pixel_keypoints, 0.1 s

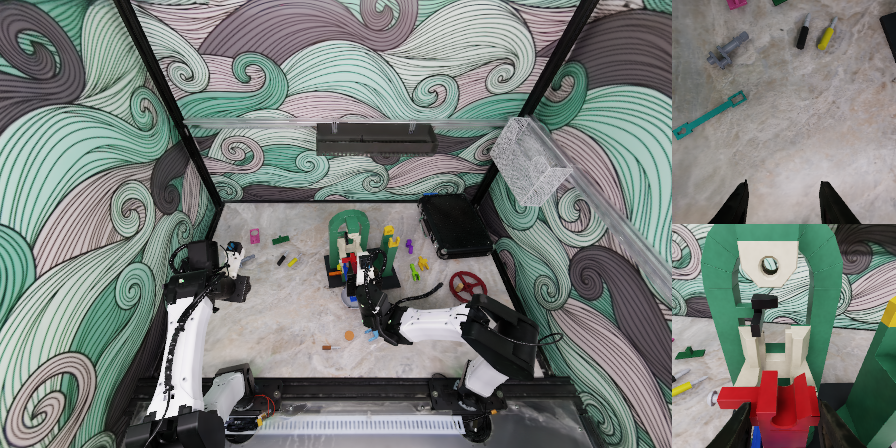R 67 121 835, -15 -66 73, 99 -12 10, 46. L -269 174 764, 7 21 97, 99 11 -9, 48. Camera 887, 0 -64 -76

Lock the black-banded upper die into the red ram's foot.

R530609501516559503523558498 L383594500417596499391591501
